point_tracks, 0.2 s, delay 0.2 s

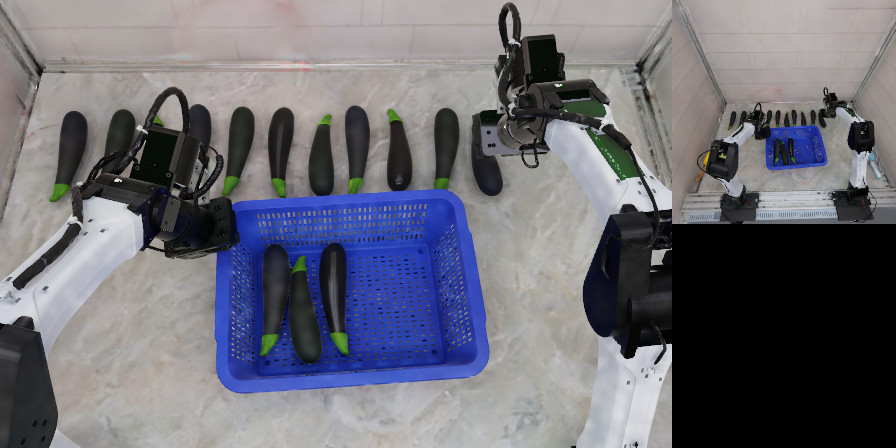R 259 -132 940, -3 3 100, -100 7 -3, 61. L -157 20 862, 35 18 92, -93 22 31, 13. Camera 883, 0 -43 -90
0: (523.7, 126.3, 0.820)
1: (523.0, 139.7, 0.941)
2: (472.7, 143.0, 0.939)
10: (180.9, 222.8, 0.751)
11: (219.6, 240.2, 0.867)
12: (239.2, 235.5, 0.856)

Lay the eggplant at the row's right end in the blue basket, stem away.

0: (512.0, 141.2, 0.870)
1: (512.9, 151.7, 0.991)
2: (464.9, 155.0, 0.988)
10: (180.6, 222.8, 0.751)
11: (221.2, 239.8, 0.865)
12: (237.2, 235.9, 0.857)
